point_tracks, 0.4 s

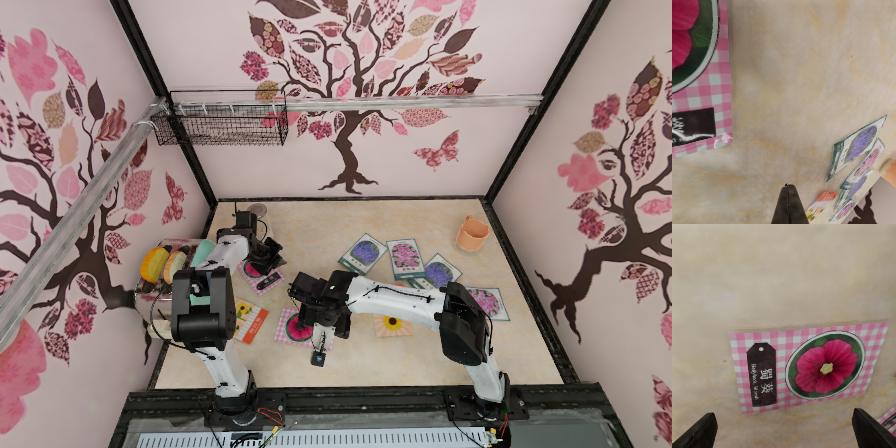R -42 286 805, -19 61 77, -97 -23 -6, 89. L -171 121 945, 45 31 84, 55 -84 1, 0. Camera 881, -1 -65 -76
0: (328.3, 311.1, 0.713)
1: (339.9, 332.1, 0.809)
2: (301.3, 323.8, 0.802)
10: (257.8, 253.1, 0.845)
11: (284.7, 258.8, 0.945)
12: (281.3, 264.0, 0.945)

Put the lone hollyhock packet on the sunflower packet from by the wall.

0: (328.2, 315.1, 0.731)
1: (340.7, 335.6, 0.825)
2: (302.7, 327.8, 0.820)
10: (254.4, 265.4, 0.805)
11: (280.8, 268.2, 0.911)
12: (277.8, 274.0, 0.910)
